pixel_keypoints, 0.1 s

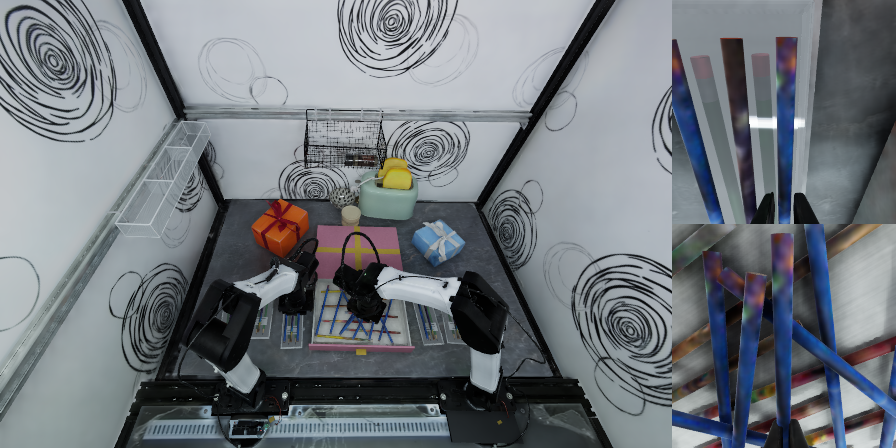R 89 289 859, 1 61 79, 87 39 -31, 6. L -121 283 880, -2 65 76, 100 -1 4, 11. Camera 884, 2 -64 -77

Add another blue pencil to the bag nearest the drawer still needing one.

R534606469528628470533632474 L458599472466625475459626475
